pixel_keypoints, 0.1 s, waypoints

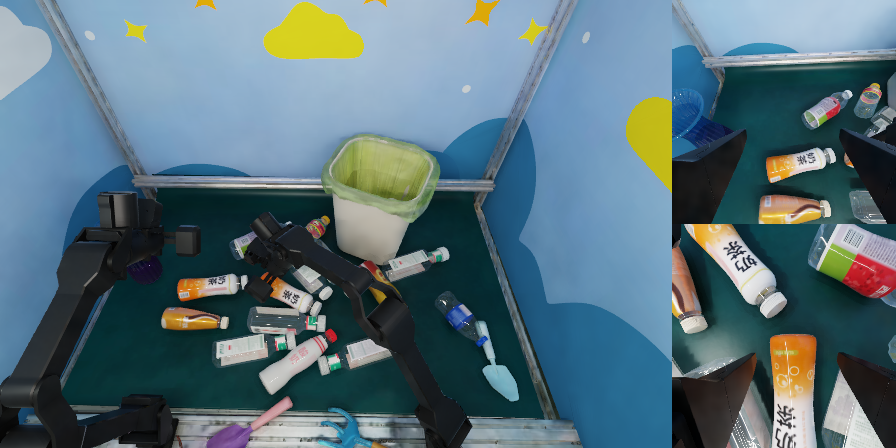R -179 139 938, -39 42 82, 48 -67 57, 78. L -371 21 778, 1 -15 99, 100 5 0, 86. Camera 889, 1 -65 -76

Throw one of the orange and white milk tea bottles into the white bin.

R448573546427611544446574537 L305531500360516500310512500
